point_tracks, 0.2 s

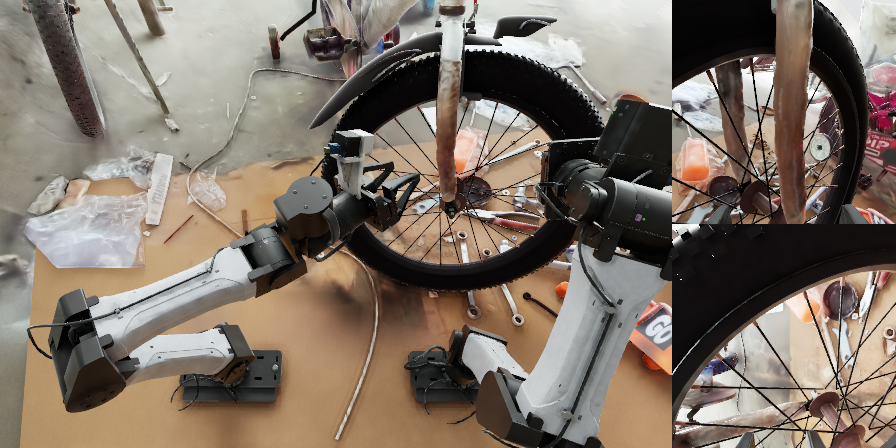R 323 -84 581, 18 -33 93, 9 94 32, 26. L 101 -78 615, 78 -55 31, 57 41 -71, 56. Camera 843, 2 -54 -84
0: (585.4, 187.2, 0.470)
1: (553.8, 152.4, 0.574)
2: (551.3, 183.0, 0.588)
10: (341.3, 215.3, 0.577)
11: (417.6, 182.4, 0.588)
12: (384.2, 166.7, 0.641)

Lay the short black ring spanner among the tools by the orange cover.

0: (588.3, 200.9, 0.488)
1: (563.1, 176.3, 0.597)
2: (560.8, 206.5, 0.605)
10: (338.9, 227.1, 0.589)
11: (415.7, 203.1, 0.605)
12: (384.3, 185.8, 0.660)
